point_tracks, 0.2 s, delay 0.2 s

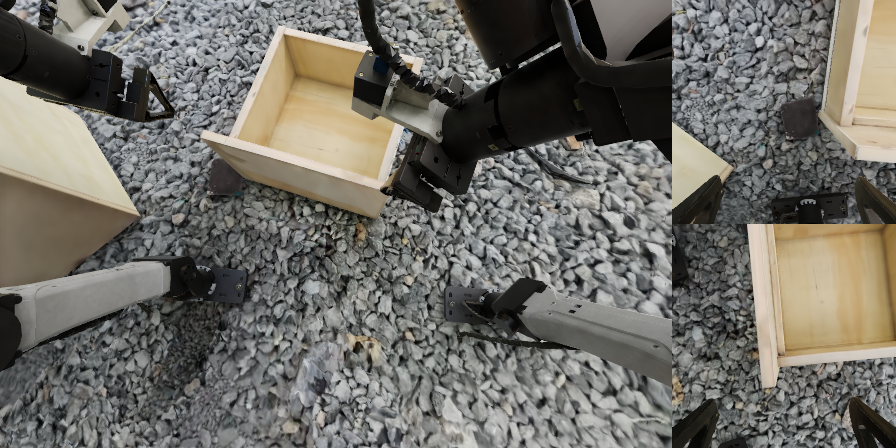R 85 -86 323, -39 1 92, 39 -90 17, 93. L -292 -175 369, 9 -8 99, 97 22 -7, 93. Camera 557, -5 -20 -98
0: (492.5, 121.8, 0.213)
1: (386.7, 196.3, 0.314)
2: (417.3, 120.6, 0.333)
10: (31.2, 57.2, 0.250)
11: (172.4, 112.1, 0.366)
12: (101.3, 97.2, 0.373)

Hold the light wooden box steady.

0: (442.4, 153.1, 0.263)
1: (365.6, 212.1, 0.361)
2: (387.7, 143.3, 0.382)
10: (46.7, 65.7, 0.257)
11: (179.5, 121.8, 0.373)
12: (110.0, 104.3, 0.380)
